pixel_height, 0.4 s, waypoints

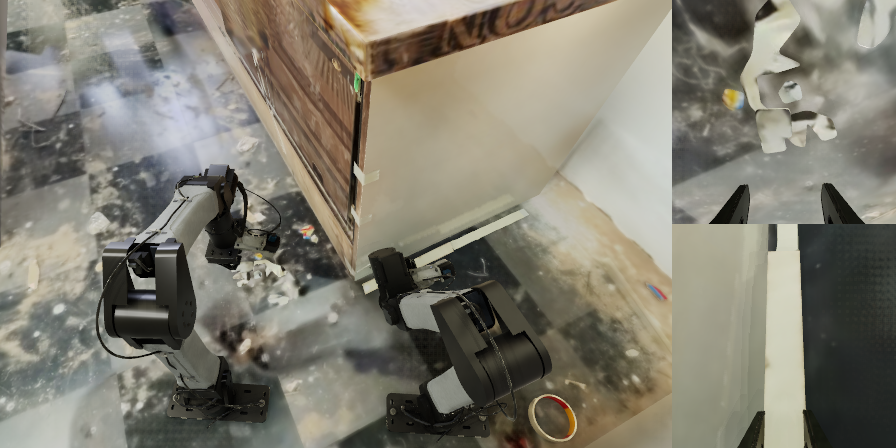R 174 835 422, 34 62 70, 35 61 -71, 25. L -239 778 422, -1 100 -1, -5 -1 -100, 48. Camera 857, 0 83 55, 100 0 0

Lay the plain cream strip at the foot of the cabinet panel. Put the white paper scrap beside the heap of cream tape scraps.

R409268024501502499513 L210252124503493498501
